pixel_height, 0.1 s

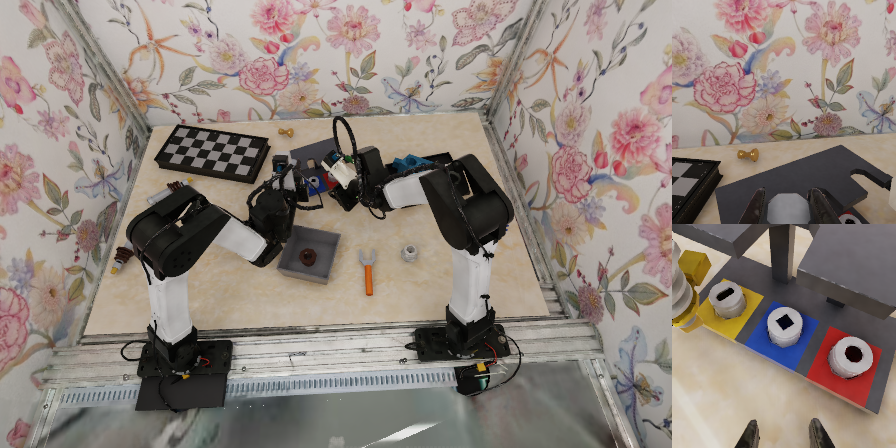R -21 778 596, -57 65 50, 66 0 75, 29. L -125 662 590, 10 -7 99, 99 0 -10, 27. Camera 834, -2 85 53, 100 3 0

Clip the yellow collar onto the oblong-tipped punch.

R336190058500500500501 L292164169500499502473
